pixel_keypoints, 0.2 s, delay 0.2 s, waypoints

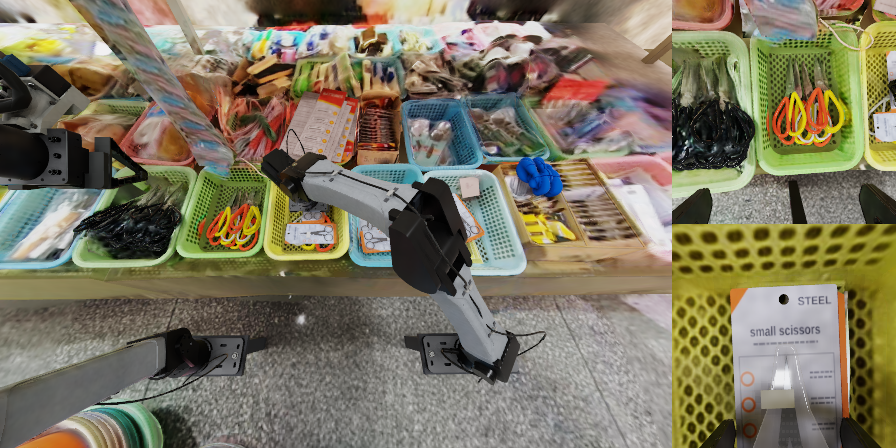R -72 -63 614, 2 5 100, 100 0 -2, 64. L -363 -80 323, 2 -1 100, 100 0 -2, 92. Camera 575, -1 -46 -89

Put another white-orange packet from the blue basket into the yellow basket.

R470459502461469502492469501 L146384499311426499244427499
